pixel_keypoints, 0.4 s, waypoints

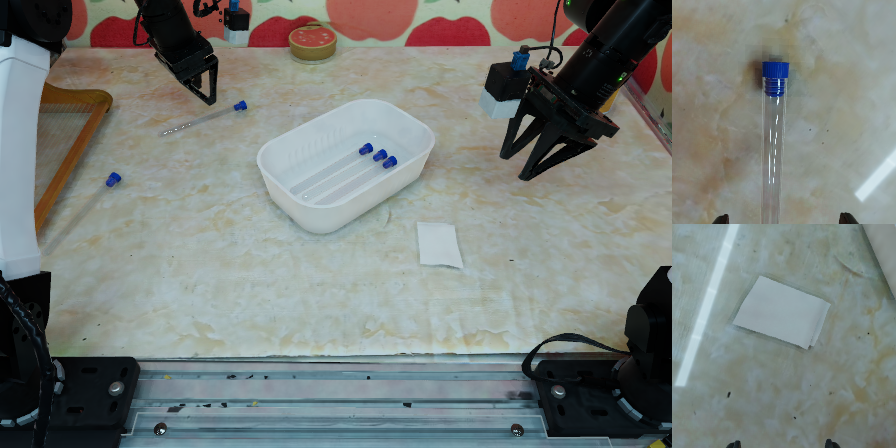R 217 -76 558, -45 70 55, -30 -70 65, 38. L -216 -216 762, 17 58 80, 59 59 -55, 50. Camera 483, 0 -68 -74

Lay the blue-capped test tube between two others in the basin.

R760269500698429497669380503 L341258573383361564365330566
